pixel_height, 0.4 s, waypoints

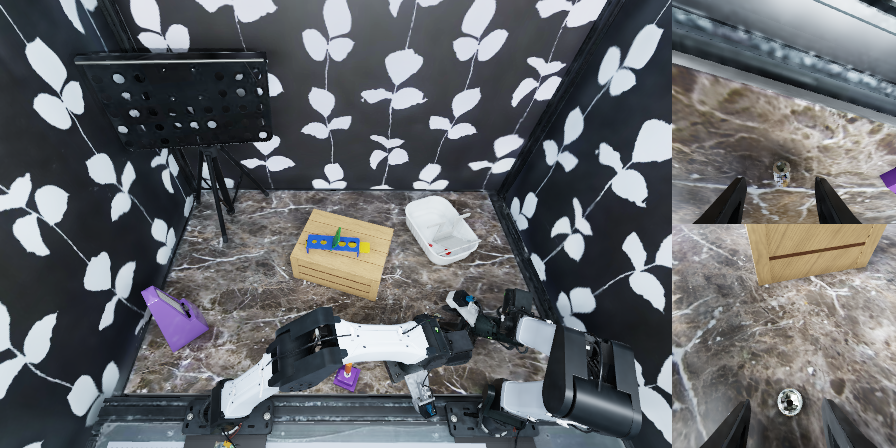R 300 832 350, -72 54 44, 53 2 85, 54. L 167 838 225, -7 99 13, -94 -2 -33, 49. Camera 871, 1 78 63, 100 -1 0

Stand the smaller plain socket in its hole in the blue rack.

R441320016500500500501 L398368014500499500501
